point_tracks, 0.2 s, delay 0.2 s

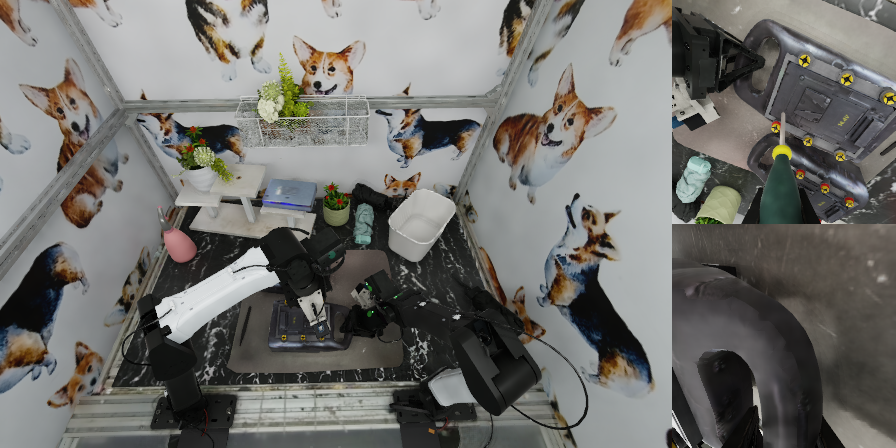R 33 305 843, -66 52 55, 75 41 52, 32. L -55 180 717, 13 53 84, -92 37 -10, 19. Camera 880, -1 -65 -76
0: (378.2, 315.7, 0.777)
1: (340.8, 328.2, 0.829)
2: (354.0, 332.2, 0.856)
10: (302.8, 279.2, 0.616)
11: (306.2, 300.6, 0.715)
12: (321.0, 294.4, 0.719)

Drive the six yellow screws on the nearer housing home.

0: (378.2, 315.7, 0.777)
1: (345.0, 329.4, 0.838)
2: (350.1, 331.0, 0.848)
10: (305.1, 270.9, 0.635)
11: (312.2, 292.5, 0.733)
12: (319.5, 289.1, 0.735)
